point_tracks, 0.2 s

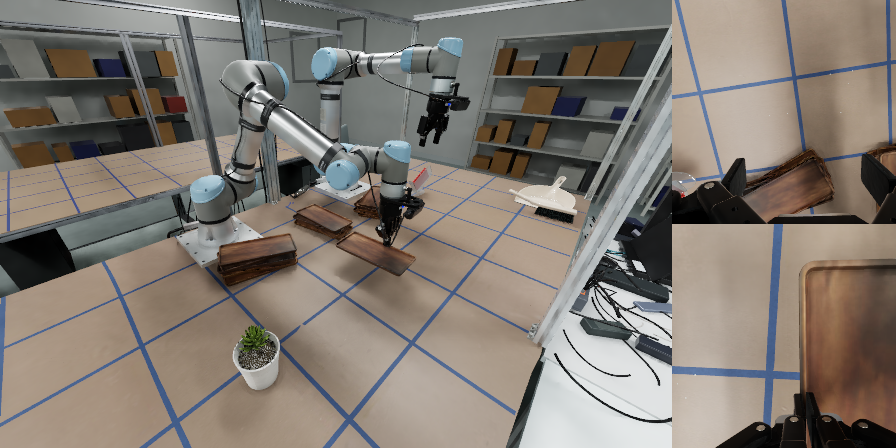R 171 61 897, 0 87 49, -64 38 -67, 6. L 344 -292 988, -7 86 51, -77 27 -57, 87. Camera 592, 0 -87 -50
0: (390.7, 210.3, 0.838)
1: (389.0, 240.7, 0.905)
2: (385.0, 243.9, 0.888)
10: (437.2, 110.4, 0.928)
11: (420.1, 146.8, 0.958)
12: (436.9, 143.7, 1.019)

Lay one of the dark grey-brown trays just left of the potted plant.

0: (401.9, 234.4, 0.736)
1: (398.6, 266.9, 0.803)
2: (395.2, 270.1, 0.790)
